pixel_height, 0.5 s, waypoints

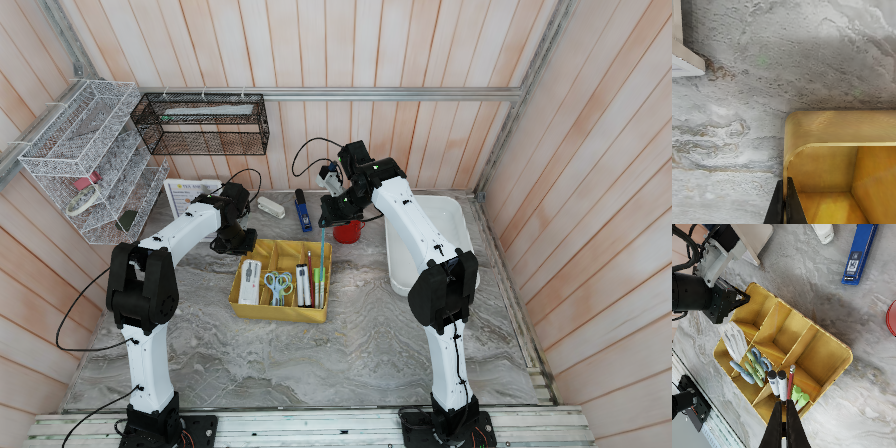R -33 648 539, -59 80 15, 75 47 47, 4. L -266 804 559, 2 98 19, 100 -1 -8, 3. Camera 878, 0 77 64, 100 0 0

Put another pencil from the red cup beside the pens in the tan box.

R317226226493501502496 L244254069498501502497
